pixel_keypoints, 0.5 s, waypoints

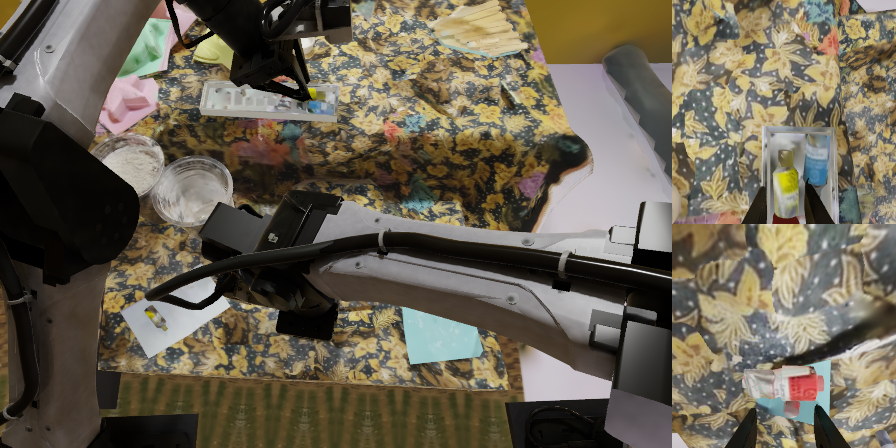R -28 116 544, 1 41 91, 14 -90 40, 35. L -44 -178 515, 52 35 78, -2 92 -40, 22. Camera 562, 2 -39 -92

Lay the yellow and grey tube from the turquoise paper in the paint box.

R474592494476654497482599494 L371151361451295395445240408
